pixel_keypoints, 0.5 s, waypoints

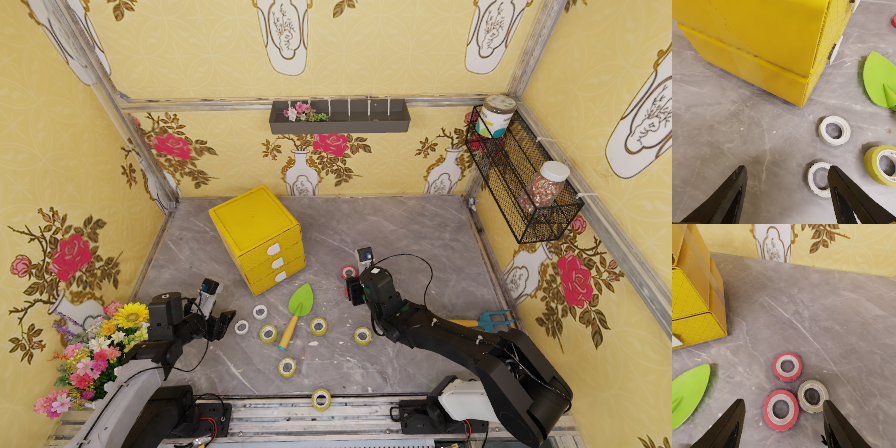R 65 142 873, -27 -30 91, 95 -22 21, 58. L -311 232 858, 32 -14 94, 90 34 -26, 64. Camera 885, -2 -65 -76

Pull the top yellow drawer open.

R495596443465571440489556446 L363666507413675448407636475
